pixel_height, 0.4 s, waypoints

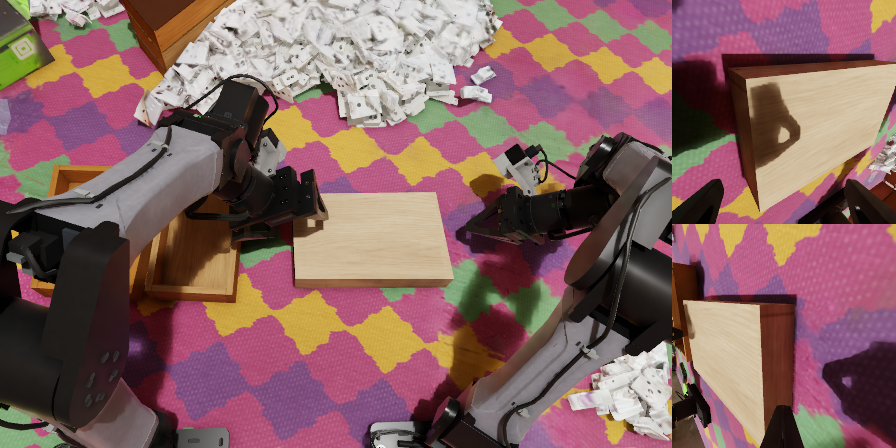R 271 653 325, -69 71 14, 72 68 8, 0. L -11 626 309, 53 85 4, 84 -53 8, 88. Camera 716, 7 90 44, 100 -8 0

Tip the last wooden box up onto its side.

R455239025497499501500 L306233057499500501501
